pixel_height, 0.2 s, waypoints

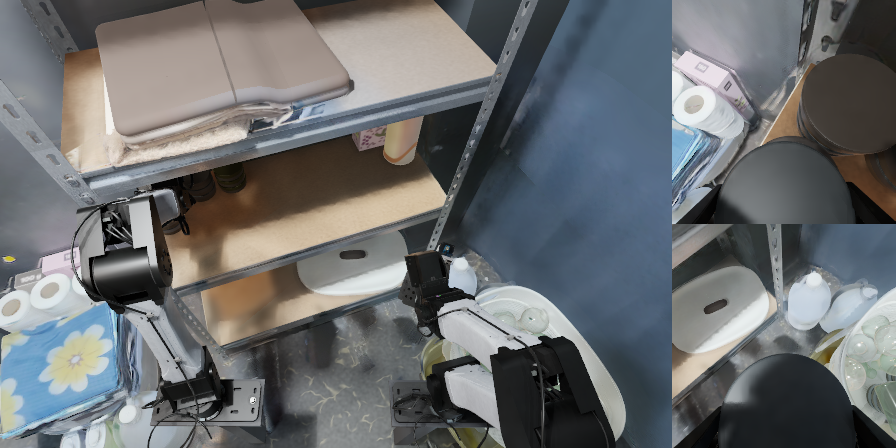R 216 824 374, 23 81 55, 92 0 -39, 78. L -425 774 565, -54 72 44, 64 2 76, 78. Camera 1195, 0 83 56, 100 0 0

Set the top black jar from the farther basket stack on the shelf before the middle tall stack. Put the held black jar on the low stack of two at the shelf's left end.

R415286375500489499488 L165211408499503497491
